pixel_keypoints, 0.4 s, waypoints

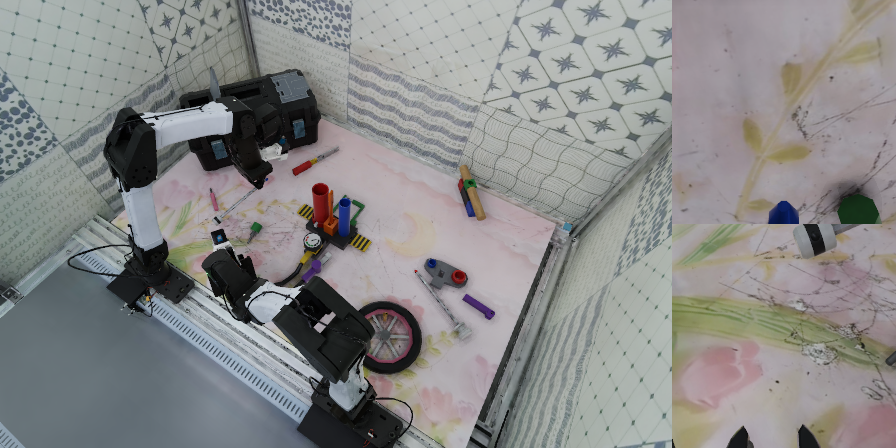R -272 98 972, -44 -27 86, 88 -32 35, 35. L -217 -112 1101, 4 58 81, 66 59 -46, 7. Camera 964, 0 -55 -84

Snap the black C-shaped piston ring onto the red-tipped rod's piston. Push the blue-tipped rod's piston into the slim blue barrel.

R437599464427570485435573472 L393387440425429440423424440
